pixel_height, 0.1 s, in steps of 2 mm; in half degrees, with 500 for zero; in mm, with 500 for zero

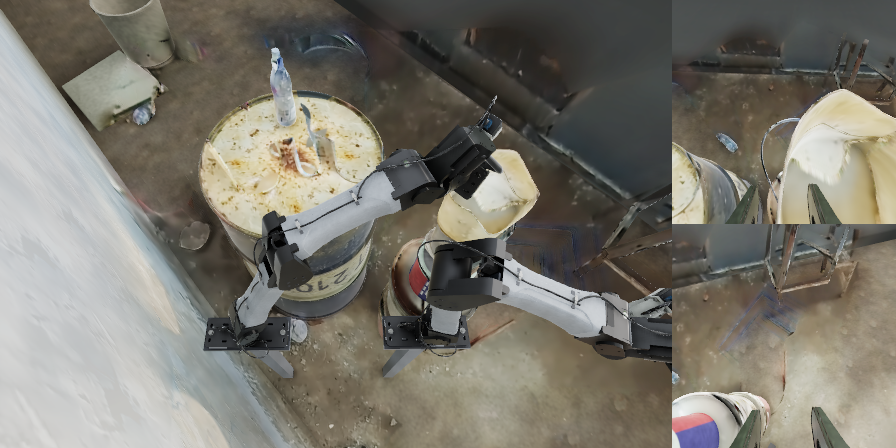R 565 780 194, 61 67 41, 50 8 -86, 34. L 267 630 465, 59 54 60, 71 1 -70, 34. Camera 1842, -1 89 46, 100 1 0

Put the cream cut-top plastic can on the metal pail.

R616314531500500500501 L470148628513498489501
